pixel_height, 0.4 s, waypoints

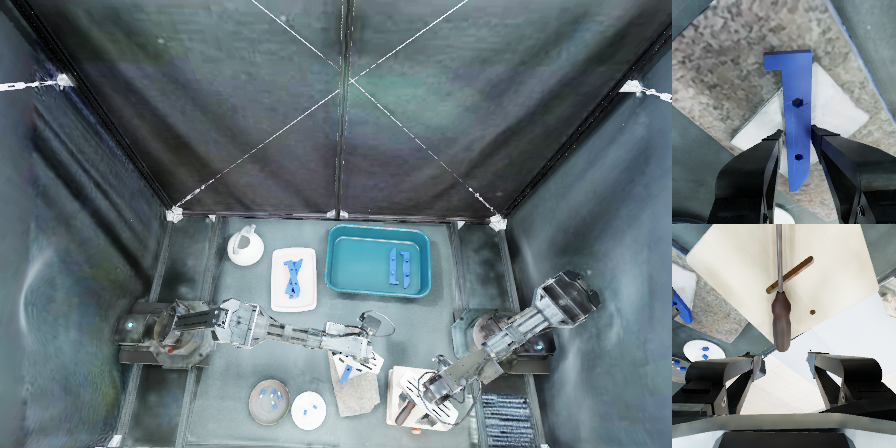R 210 1084 5, -24 93 -27, 74 -1 -67, 46. L 74 1216 146, -1 100 -1, 90 1 -44, 19. Camera 1258, 2 89 45, 100 -2 0

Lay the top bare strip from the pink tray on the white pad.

R410413173500500500501 L352362044500501499513
